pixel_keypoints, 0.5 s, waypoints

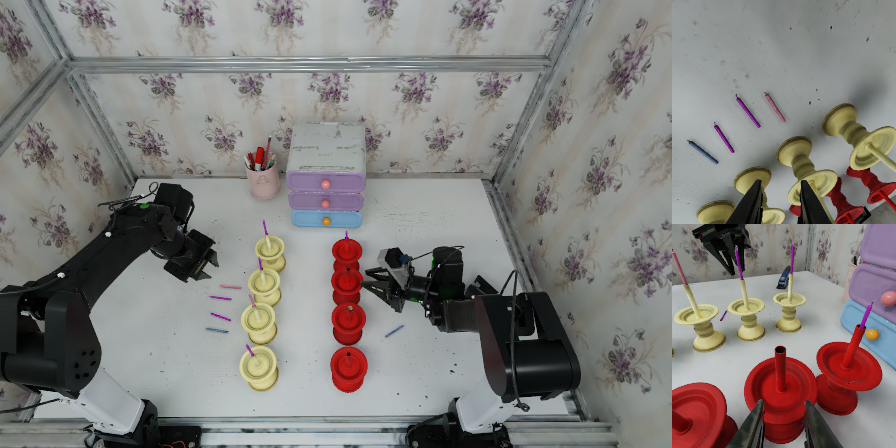R 74 124 870, -90 -13 42, 38 -71 59, 29. L -286 102 869, 24 45 86, 51 -81 28, 27. Camera 861, 1 -63 -77

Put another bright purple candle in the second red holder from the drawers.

R584597500528596498536568503 L343553590378581568370610547
